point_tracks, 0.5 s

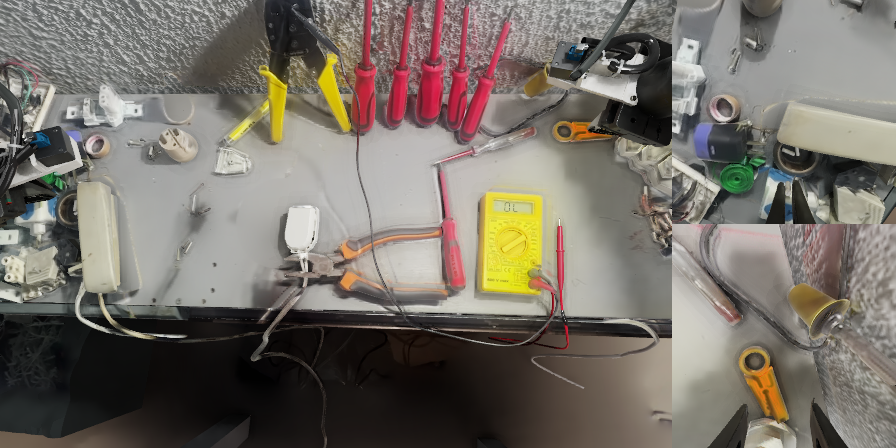R 328 -140 580, -9 -4 100, 33 -95 -1, 42. L -354 -39 571, 26 6 96, 35 92 -15, 4. Camera 609, -5 -21 -98
0: (683.8, 84.5, 0.461)
1: (594.9, 133.7, 0.581)
2: (611.6, 85.5, 0.580)
10: (-64.6, 176.4, 0.456)
11: (45.0, 201.0, 0.569)
12: (40.1, 183.1, 0.573)

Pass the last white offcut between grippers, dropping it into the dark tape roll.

0: (673.6, 93.1, 0.484)
1: (587.4, 146.1, 0.600)
2: (595.0, 98.0, 0.604)
10: (-37.1, 182.2, 0.490)
11: (62.3, 210.6, 0.601)
12: (59.1, 196.5, 0.605)
